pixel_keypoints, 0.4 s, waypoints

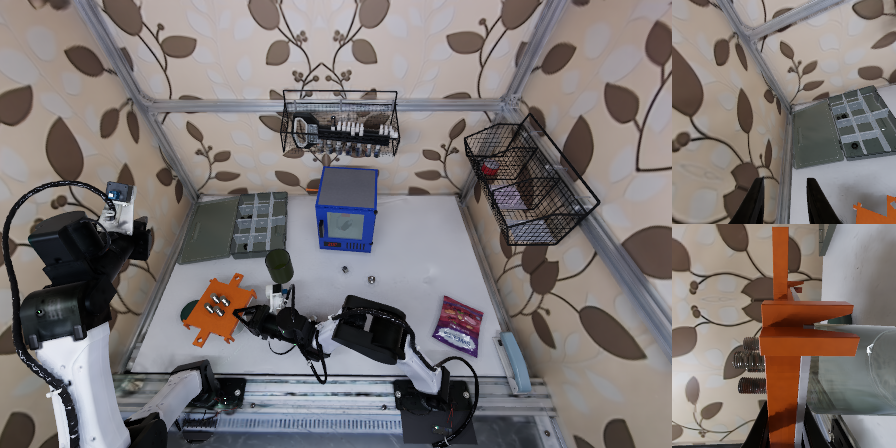R -270 252 801, -95 -21 23, 5 63 77, 18. L -417 -7 593, -22 -48 85, 93 17 34, 29. Camera 895, -2 -63 -78

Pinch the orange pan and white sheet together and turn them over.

R442653501400626483408642520 L276545507319501511284493504
